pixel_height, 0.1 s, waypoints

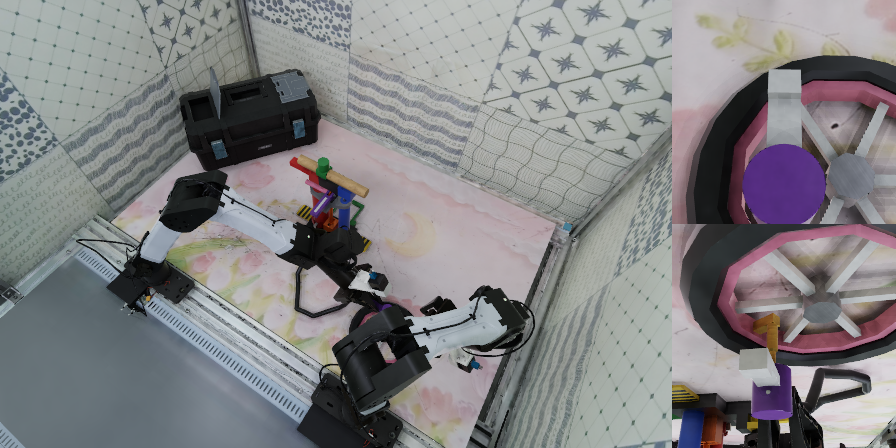R 172 834 287, -44 81 39, -67 -1 -74, 63. L 93 895 353, 69 56 -45, -54 -1 -84, 16. Camera 964, 0 84 55, 100 0 0

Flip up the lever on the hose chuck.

R416323131501499500501 L375306059500500499484
